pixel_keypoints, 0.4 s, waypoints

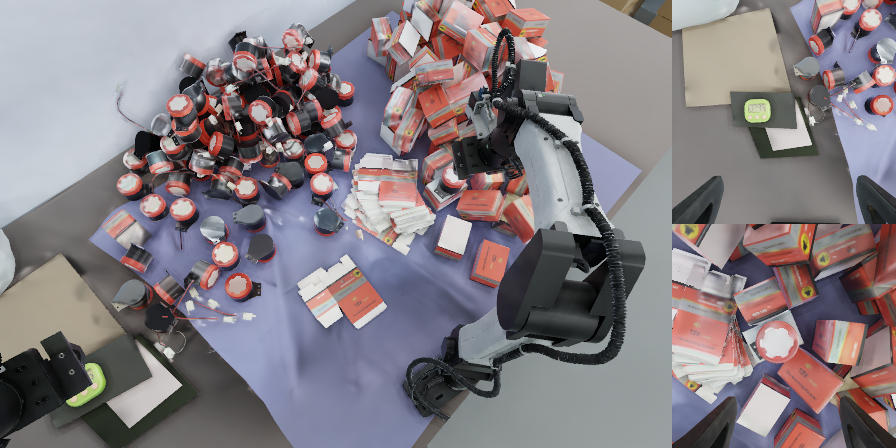R 267 -112 759, -1 12 99, 99 -17 3, 73. L -355 181 469, -26 4 97, 85 -47 24, 94. Camera 800, 0 -43 -90

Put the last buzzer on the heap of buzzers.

R654375530606423519653406526 L142794500252686501150771499
